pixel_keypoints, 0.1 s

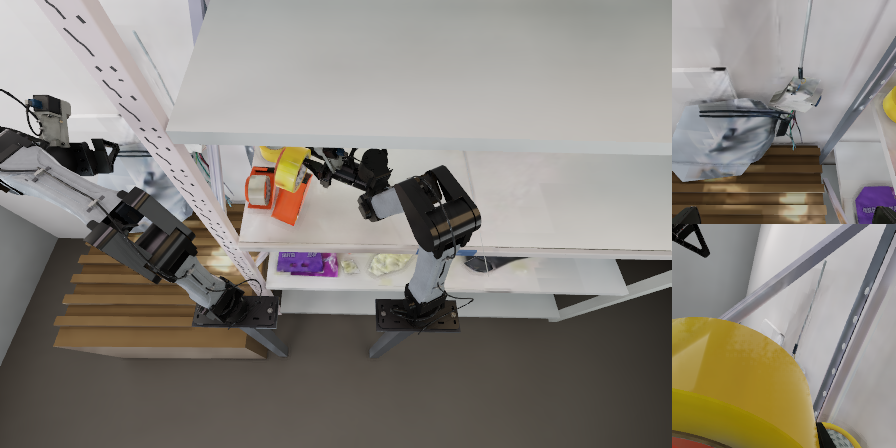R -82 -171 787, -93 -38 2, 37 -91 17, 27. L -518 -162 690, 1 -47 88, 100 1 -1, 92. Camera 851, 1 -46 -89

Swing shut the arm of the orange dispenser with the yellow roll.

R509423496461408498463396487 L214413500
